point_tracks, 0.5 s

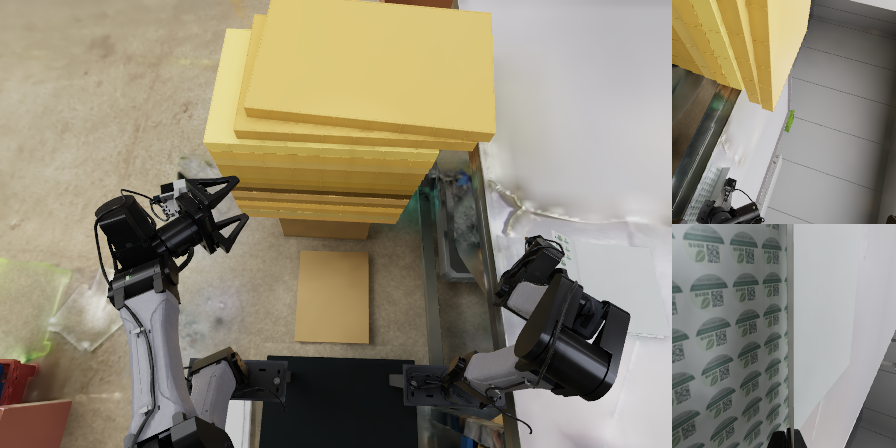R 516 149 865, 84 15 52, 54 -28 -79, 2. L -179 -41 683, 70 -54 47, 1 -65 -76, 91. Camera 916, 0 -36 -93
0: (532.8, 285.7, 0.803)
1: (558.1, 290.1, 0.874)
2: (568.0, 288.8, 0.856)
10: (176.2, 238.2, 0.627)
11: (229.8, 178.0, 0.641)
12: (241.7, 221.2, 0.726)

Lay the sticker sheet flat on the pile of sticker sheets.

0: (529.1, 289.4, 0.807)
1: (550.2, 294.4, 0.886)
2: (568.8, 292.1, 0.853)
10: (176.2, 238.2, 0.628)
11: (229.8, 178.0, 0.641)
12: (241.7, 221.3, 0.726)
